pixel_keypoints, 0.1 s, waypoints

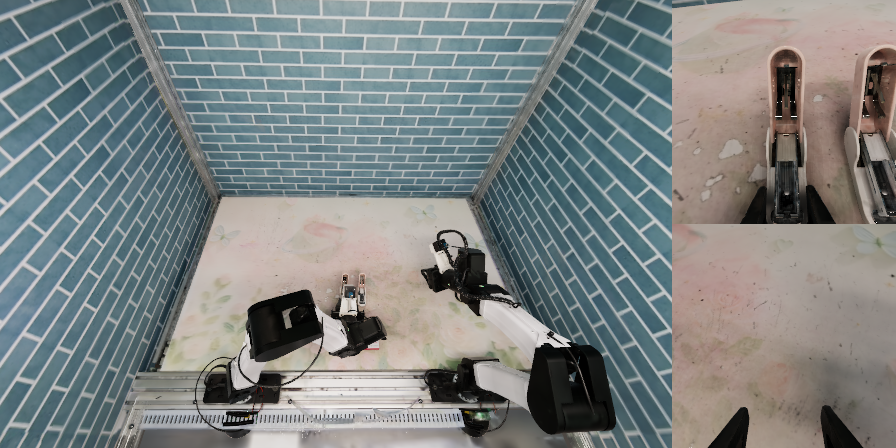R 306 149 896, -27 -10 96, 94 -25 24, 48. L 28 257 915, -7 -40 91, 99 4 10, 26. Camera 884, 1 -63 -77

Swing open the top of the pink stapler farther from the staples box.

R619585499586572501602565498 L515655499518617500507617503
